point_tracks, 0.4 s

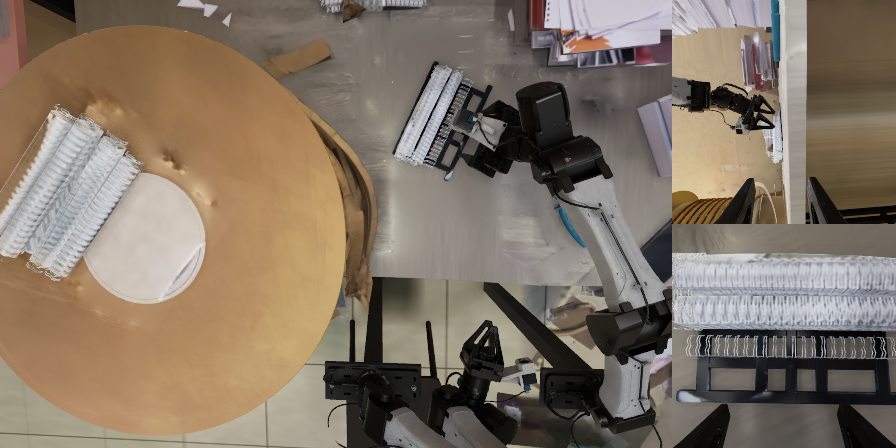R 268 -170 845, -41 -28 87, 39 -92 -11, 80. L 322 219 906, 23 -97 -8, 7 -6 100, 39. Camera 917, -10 11 -99
0: (521.4, 143.9, 0.741)
1: (462.7, 160.6, 0.851)
2: (484.4, 112.3, 0.839)
10: (475.1, 382.9, 0.916)
11: (486.2, 324.7, 0.936)
12: (494.1, 333.3, 0.877)

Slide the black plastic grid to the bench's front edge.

0: (515.7, 140.7, 0.747)
1: (457.6, 155.4, 0.857)
2: (480.2, 107.8, 0.843)
10: (475.1, 382.9, 0.916)
11: (486.3, 324.8, 0.935)
12: (494.0, 333.2, 0.878)
